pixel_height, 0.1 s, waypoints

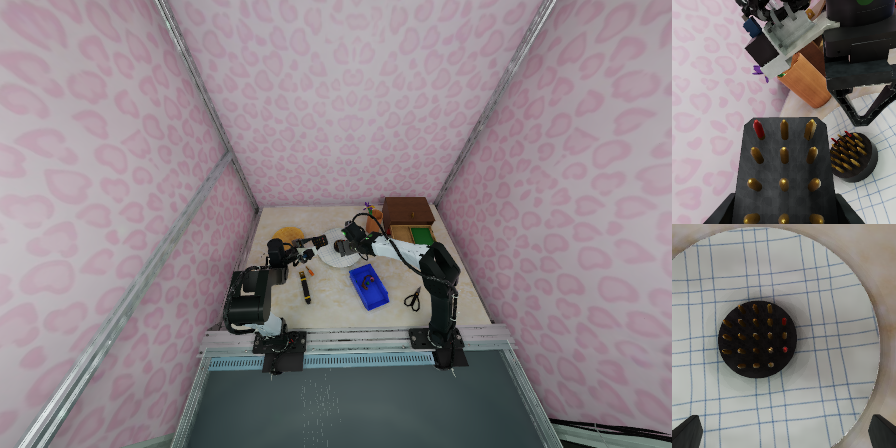R 66 789 523, -18 82 55, 95 0 32, 92. L -96 713 485, 81 12 58, 33 72 -61, 48. Camera 887, 0 77 64, 100 1 0

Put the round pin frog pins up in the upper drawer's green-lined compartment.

R347244096502498501501 L315244174499501499488
